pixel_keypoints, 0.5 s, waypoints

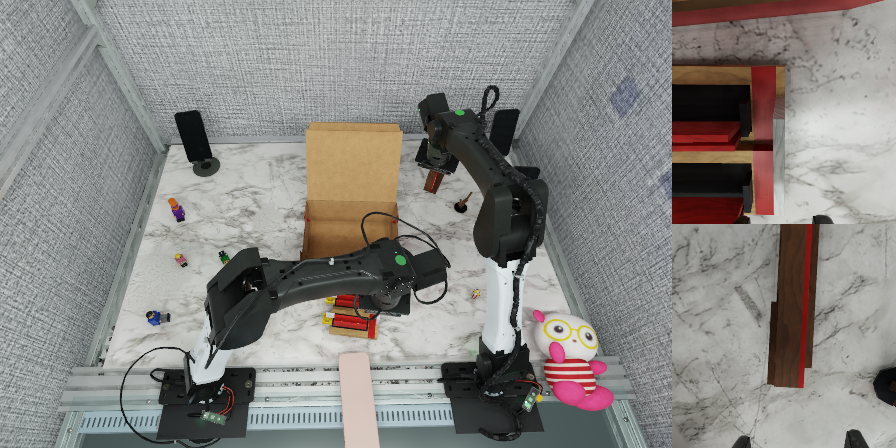R 268 -153 967, 20 17 96, 91 34 -25, 40. L 100 182 799, 3 44 90, 99 10 -8, 28. Camera 856, 0 -55 -84

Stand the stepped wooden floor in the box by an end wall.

R608375540595387536618399534 L550600503554624503535620502
